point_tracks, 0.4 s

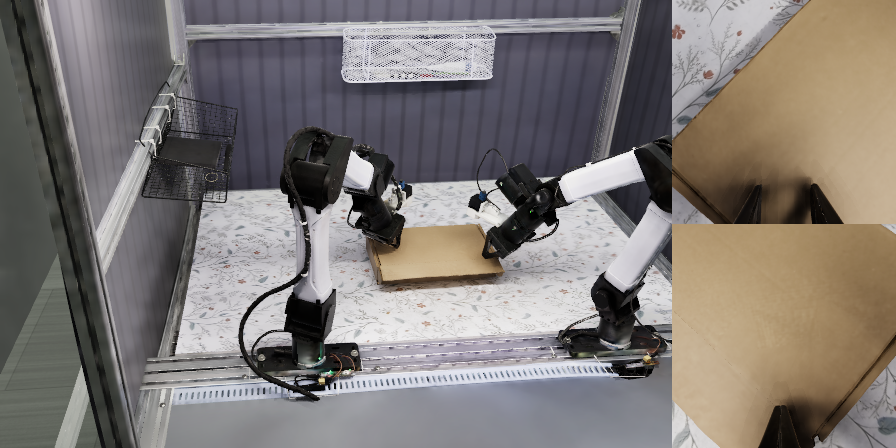R 343 67 1514, -42 54 73, 68 -33 65, 0. L 127 41 1564, 35 55 75, 76 30 -58, 31. Camera 889, 0 -87 -50
0: (520.5, 224.9, 1.427)
1: (485.1, 255.3, 1.507)
2: (489.9, 252.0, 1.520)
10: (374.6, 212.4, 1.473)
11: (399.4, 245.0, 1.549)
12: (381.8, 238.2, 1.578)

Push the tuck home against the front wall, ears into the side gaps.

0: (504.7, 218.3, 1.395)
1: (476.6, 247.2, 1.490)
2: (483.7, 245.1, 1.498)
10: (399.8, 191.4, 1.497)
11: (420.9, 228.2, 1.572)
12: (394.9, 220.2, 1.605)
